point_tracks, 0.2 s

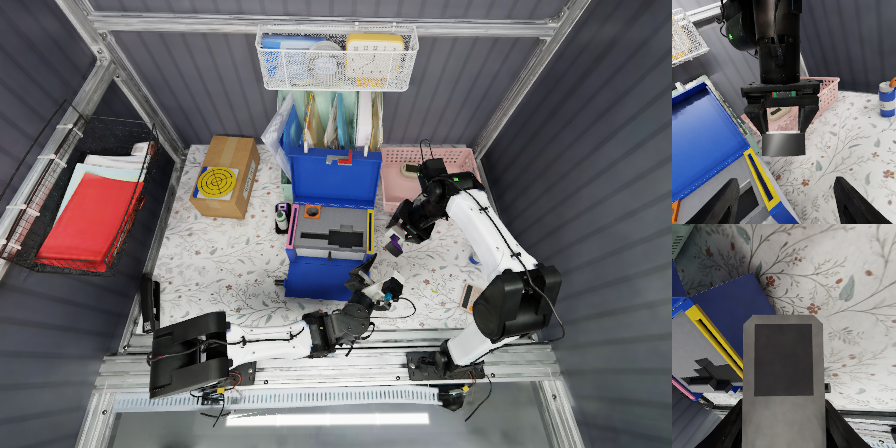R 169 21 778, -41 40 82, 77 63 7, 50. L 115 103 673, 54 -70 46, 75 65 11, 70. Camera 850, 1 -46 -89
0: (425.6, 212.8, 0.679)
1: (387.2, 223.5, 0.775)
2: (406.2, 239.4, 0.780)
10: (358.8, 308.9, 0.618)
11: (397.5, 278.5, 0.677)
12: (370.2, 255.0, 0.668)

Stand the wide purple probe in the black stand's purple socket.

0: (425.6, 212.8, 0.679)
1: (392.7, 228.1, 0.776)
2: (400.6, 234.7, 0.778)
10: (359.0, 308.2, 0.619)
11: (397.6, 278.0, 0.679)
12: (370.4, 254.5, 0.669)
